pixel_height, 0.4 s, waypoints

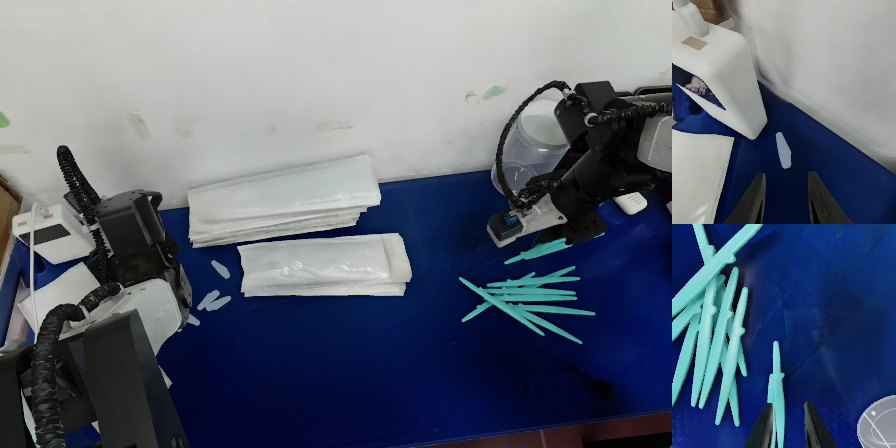R 294 615 310, -16 99 -5, -36 -2 93, 23. L -318 616 298, -60 59 54, 67 1 74, 31. Camera 670, 0 88 47, 100 0 0

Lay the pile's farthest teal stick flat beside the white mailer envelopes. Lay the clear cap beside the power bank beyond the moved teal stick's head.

R527246038497500500499 L120243036500500500499
